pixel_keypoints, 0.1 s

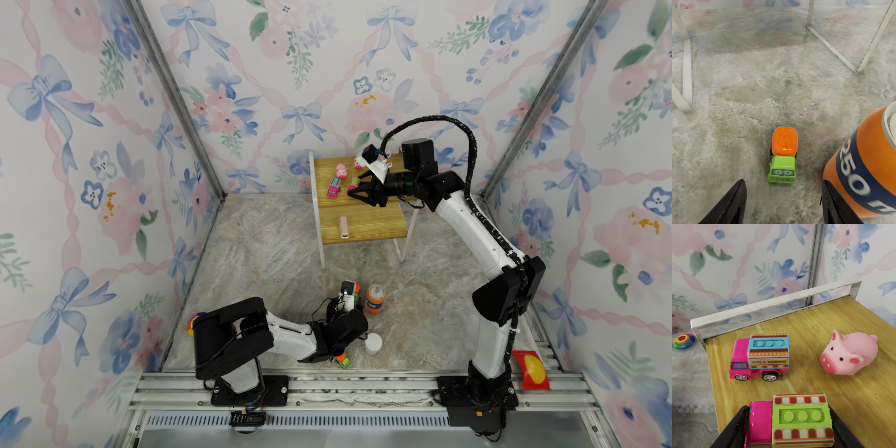R 52 -98 756, -88 1 47, 31 -74 60, 47. L 46 232 857, 28 -38 88, 96 16 -24, 49. Camera 878, 0 -63 -78

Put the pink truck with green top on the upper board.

R562441500514462492523431507 L506651506528614503506607505
